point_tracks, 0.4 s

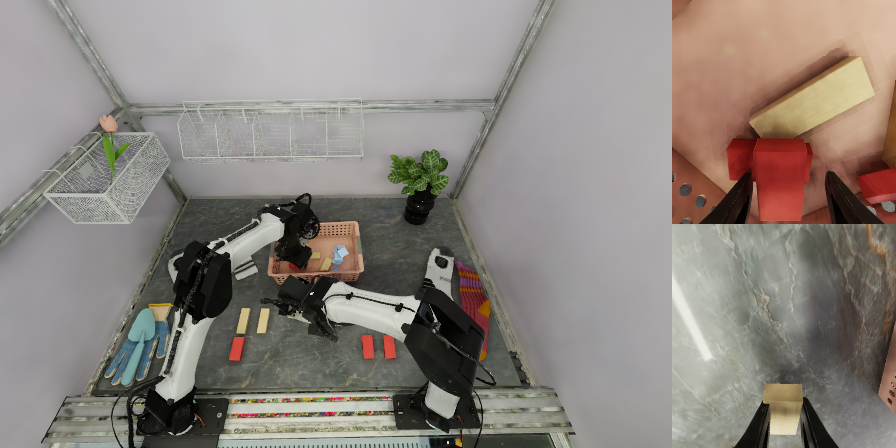R -29 267 736, 3 43 90, 14 -89 43, 24. L -130 130 878, 5 59 81, 85 39 -34, 54. Camera 790, 0 -64 -77
0: (322.2, 313.1, 0.628)
1: (324.5, 326.6, 0.727)
2: (326.9, 310.4, 0.745)
10: (290.7, 243.8, 0.781)
11: (306.4, 267.5, 0.865)
12: (288.8, 257.8, 0.891)

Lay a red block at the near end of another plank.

0: (322.0, 310.2, 0.634)
1: (322.1, 319.4, 0.738)
2: (325.3, 312.8, 0.746)
10: (290.2, 243.7, 0.779)
11: (306.0, 267.5, 0.863)
12: (288.3, 257.7, 0.888)
